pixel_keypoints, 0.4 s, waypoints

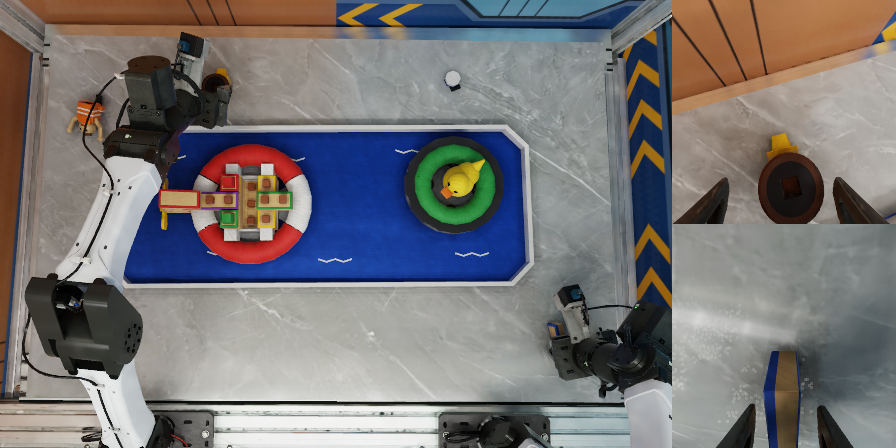R 415 224 823, 0 11 99, 98 -19 2, 42. L -232 -254 817, 22 -62 76, 95 32 -1, 77. Camera 860, 1 -10 -100

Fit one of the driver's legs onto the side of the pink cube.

R763701500709687500739678500 L346337526403311525352285526
